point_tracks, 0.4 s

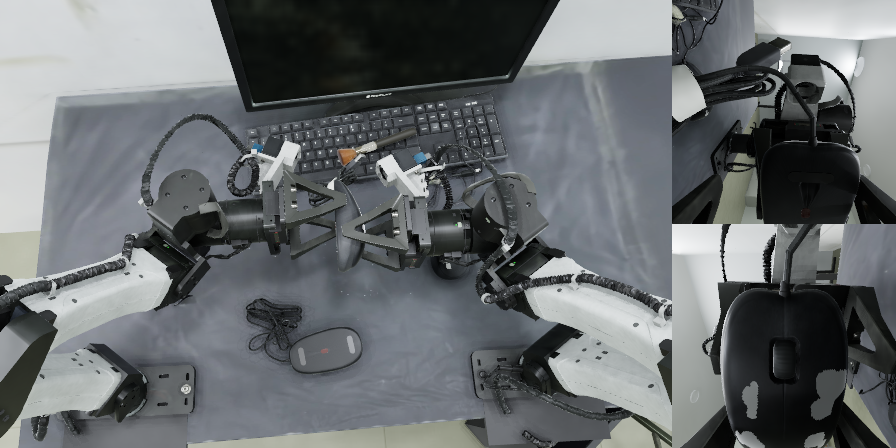R 20 17 647, -100 6 -1, 1 32 95, 62. L -1 -11 670, 100 -7 6, 3 -37 -93, 92. Camera 821, 0 -31 -95
0: (447.7, 232.5, 0.648)
1: (352.4, 227.6, 0.608)
2: (351.0, 247.1, 0.685)
10: (241.2, 221.5, 0.663)
11: (336.3, 197.4, 0.618)
12: (333.7, 230.8, 0.723)

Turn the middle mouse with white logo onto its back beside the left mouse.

0: (447.7, 232.6, 0.648)
1: (352.2, 229.5, 0.615)
2: (351.2, 245.8, 0.679)
10: (254.3, 213.0, 0.655)
11: (351.0, 191.6, 0.605)
12: (347.9, 223.7, 0.712)
